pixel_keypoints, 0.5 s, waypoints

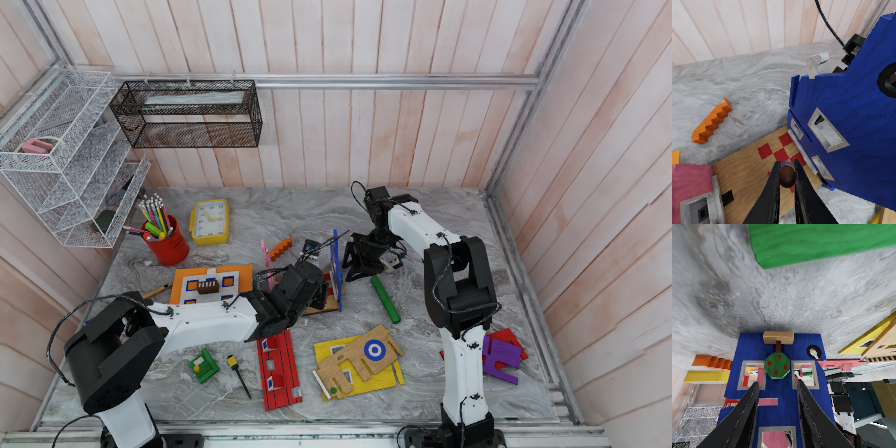R 32 118 928, -53 62 57, 20 75 -63, 37. L -47 126 887, 28 -24 93, 94 24 -23, 15. Camera 877, 0 -64 -77

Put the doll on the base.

R541528500510558497515583503 L464614541486583537479580533
